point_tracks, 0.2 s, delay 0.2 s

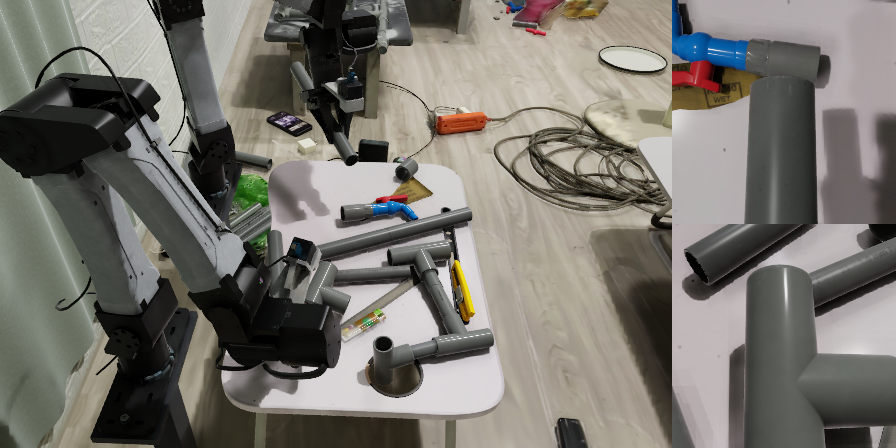R -43 130 821, 31 -3 95, 92 25 -29, 33. L 3 -163 1029, 17 96 22, -92 24 -31, 27. Camera 653, 0 -77 -64
0: (273.2, 328.8, 0.707)
1: (290.6, 306.6, 0.829)
2: (323.4, 317.4, 0.813)
10: (326.4, 69.9, 1.003)
11: (326.1, 138.4, 1.022)
12: (349.2, 133.7, 1.037)

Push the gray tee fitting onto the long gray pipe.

0: (282.1, 303.1, 0.691)
1: (302.5, 291.1, 0.810)
2: (315.5, 294.1, 0.805)
10: (320.9, 85.2, 0.963)
11: (322.1, 154.3, 0.997)
12: (332.9, 152.9, 1.000)
